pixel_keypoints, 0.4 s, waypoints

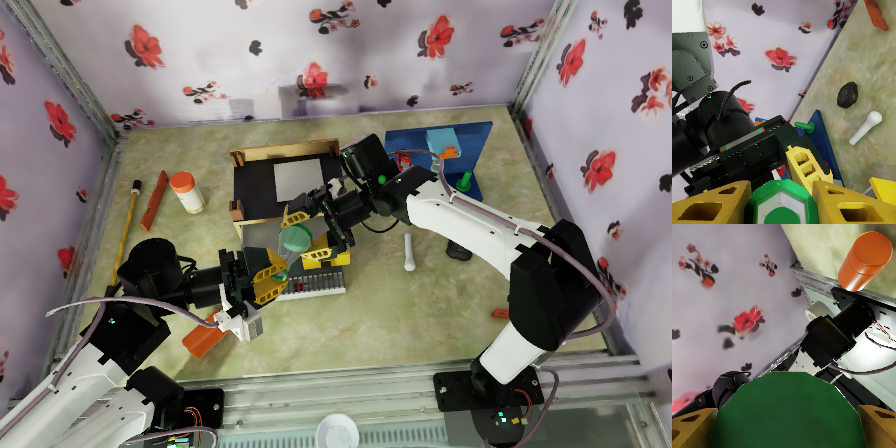R -69 24 706, -88 45 15, 47 77 43, 58. L -87 76 635, 95 -16 27, -3 81 59, 27. Camera 841, -2 -52 -85

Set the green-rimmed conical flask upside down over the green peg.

R521473500455507513466532488 L367595500446594508445549491
